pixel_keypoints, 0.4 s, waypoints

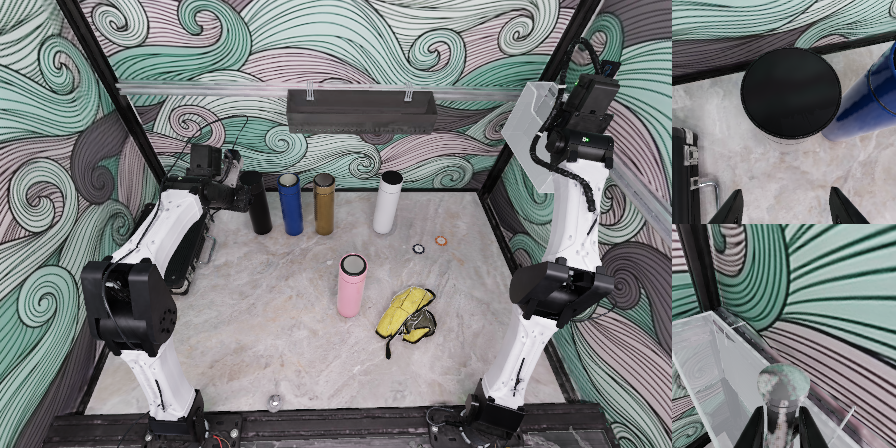R 543 -240 699, 66 -42 63, 75 47 -47, 24. L -257 -69 851, 13 -2 99, 98 16 -13, 56. Camera 828, 2 -64 -77

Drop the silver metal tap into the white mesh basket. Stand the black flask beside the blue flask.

R741354472736310463774328448 L397525413425536430397537417
